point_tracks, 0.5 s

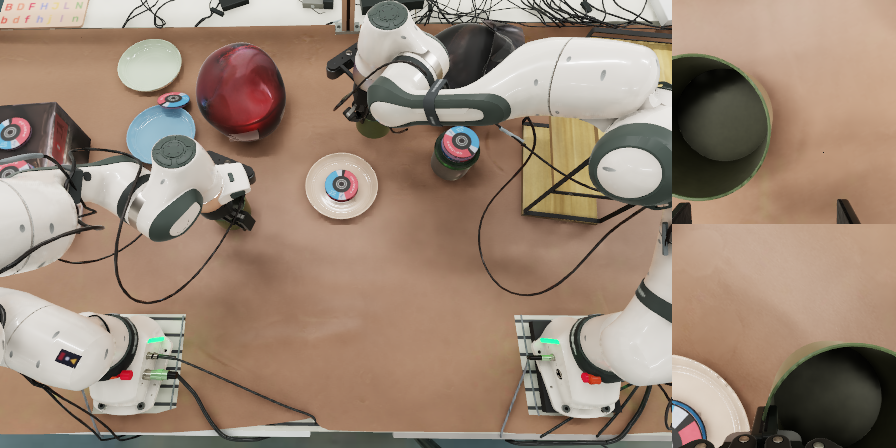R 67 -273 1033, -7 25 97, 76 -61 21, 3. L -260 -8 981, 2 31 95, 92 37 -14, 88. Camera 1038, -2 -32 -95
0: (368.7, 91.7, 0.917)
1: (358.6, 120.6, 1.031)
2: (365.3, 115.6, 1.036)
10: (214.9, 203.6, 0.867)
11: (249.6, 229.2, 0.973)
12: (210.8, 212.8, 0.989)

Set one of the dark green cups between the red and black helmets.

0: (357.6, 76.4, 0.957)
1: (349.6, 105.6, 1.071)
2: (354.8, 101.0, 1.075)
10: (214.9, 203.5, 0.867)
11: (249.6, 229.1, 0.974)
12: (210.8, 212.8, 0.989)
